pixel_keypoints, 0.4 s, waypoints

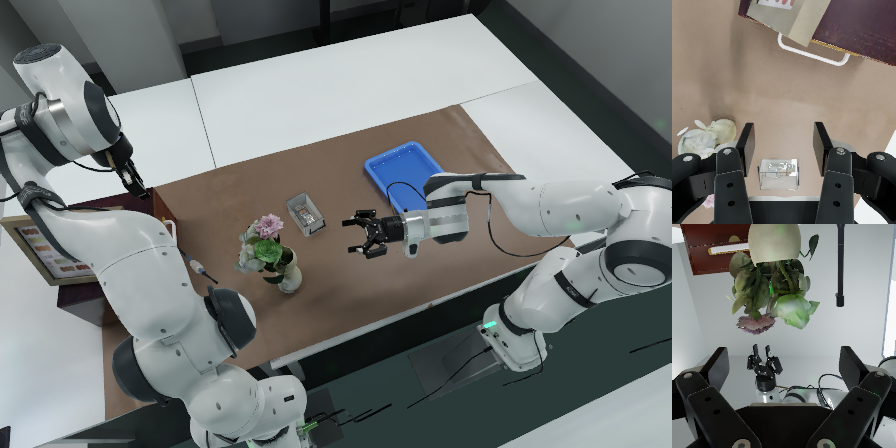R 24 35 1012, -99 15 -9, 17 79 -59, 88. L -458 -84 848, 0 52 86, -54 -72 44, 49. Camera 1150, 0 -51 -86

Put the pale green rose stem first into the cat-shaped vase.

R551509498506496498513543498 L280394500302431502311463498
